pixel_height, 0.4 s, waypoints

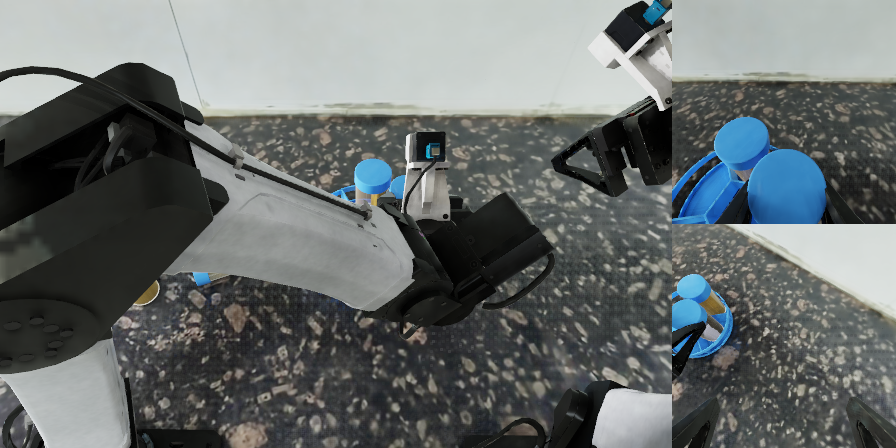R 269 351 358, -38 75 54, 83 1 56, 94. L 85 445 362, -3 39 92, 100 2 3, 47. Camera 547, -1 81 59, 100 1 0

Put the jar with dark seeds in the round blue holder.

R594144197500500500501 L408205090500500499456
